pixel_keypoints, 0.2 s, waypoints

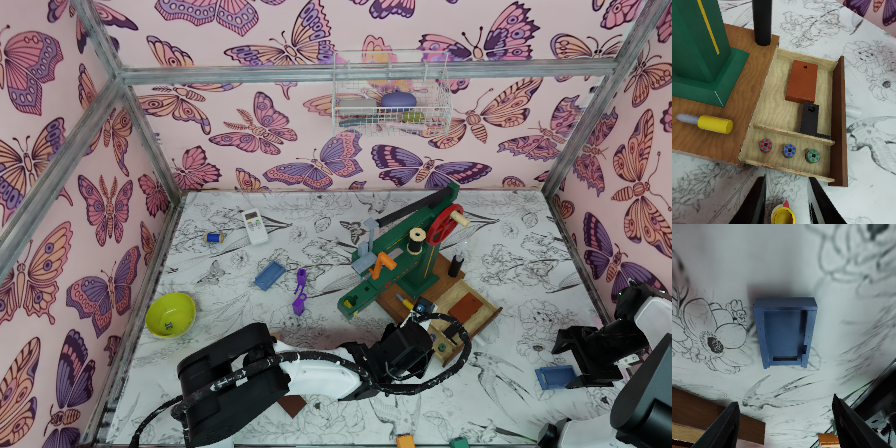R 469 295 799, -24 63 74, 7 77 -63, 64. L 182 239 829, 58 -9 81, 77 41 -50, 30. Camera 880, -2 -64 -77

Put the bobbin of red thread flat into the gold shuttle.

R771679500717683502737748498 L567683503591664520573651511
